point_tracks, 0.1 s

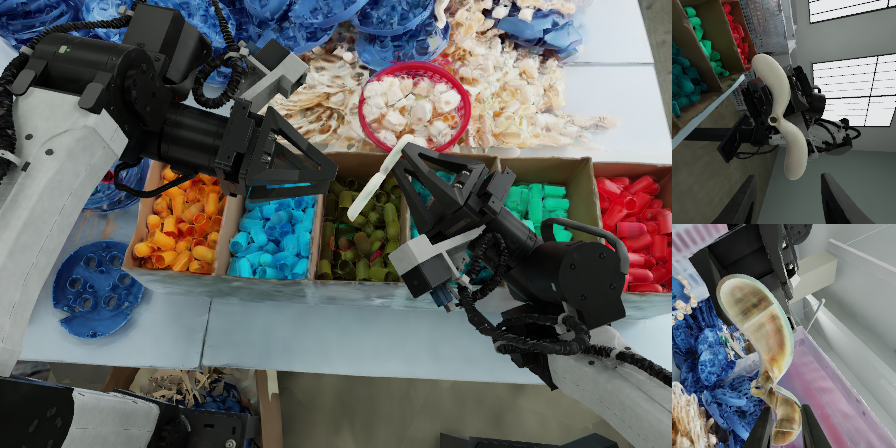R 71 -63 474, -77 -64 -4, 40 -43 -81, 21. L -15 -45 448, 96 27 10, 15 -18 -97, 45. Camera 777, -4 -37 -93
0: (497.0, 238.2, 0.479)
1: (396.5, 172.2, 0.490)
2: (418.1, 150.2, 0.457)
10: (195.2, 140.0, 0.436)
11: (324.6, 166.4, 0.416)
12: (316.4, 185.5, 0.480)

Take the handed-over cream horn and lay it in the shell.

0: (497.1, 236.0, 0.482)
1: (401.9, 164.5, 0.493)
2: (422.4, 144.8, 0.463)
10: (198.9, 138.9, 0.433)
11: (328.4, 165.4, 0.409)
12: (321.8, 184.7, 0.473)
